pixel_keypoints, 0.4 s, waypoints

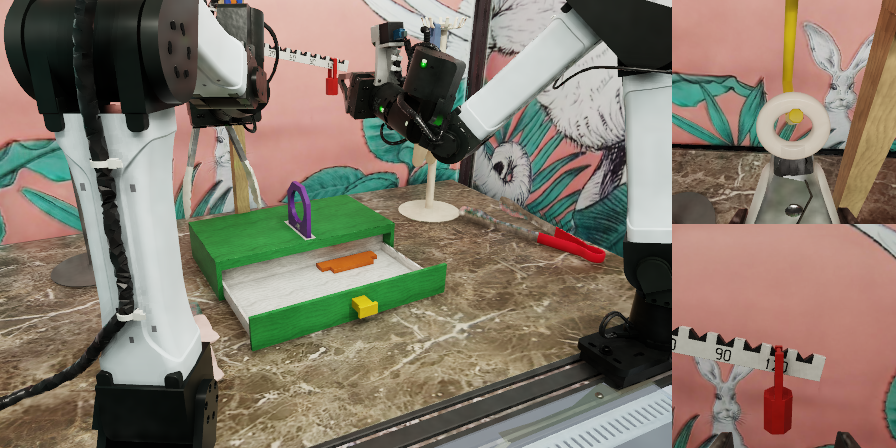R 34 -249 840, -48 -56 68, 87 -18 46, 48. L -198 -184 773, -47 -10 88, 88 -16 45, 42. Camera 410, 0 -92 -38

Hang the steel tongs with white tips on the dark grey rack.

R558325500504285501535283498 L402296457385308449372309474
